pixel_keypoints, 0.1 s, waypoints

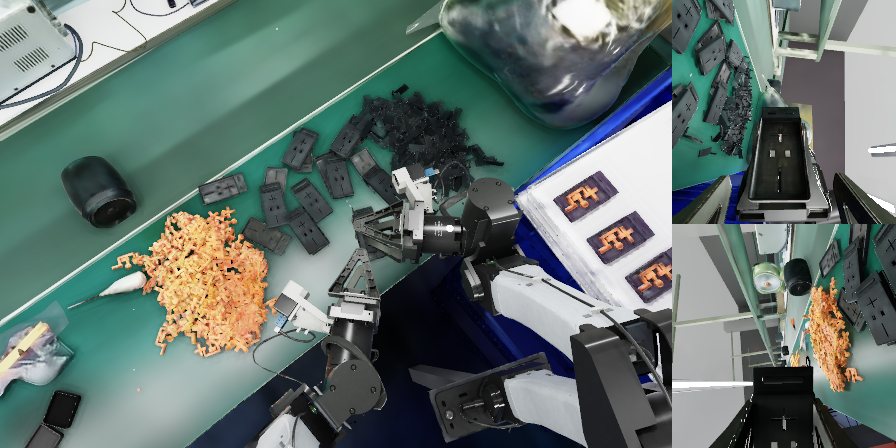R 40 9 652, -99 -6 16, 12 38 92, 40. L 37 60 627, 15 -92 37, -10 -39 -92, 74. Camera 779, 0 -28 -96

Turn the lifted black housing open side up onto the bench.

R607518500525501508527519493 L514685508525545502527574509
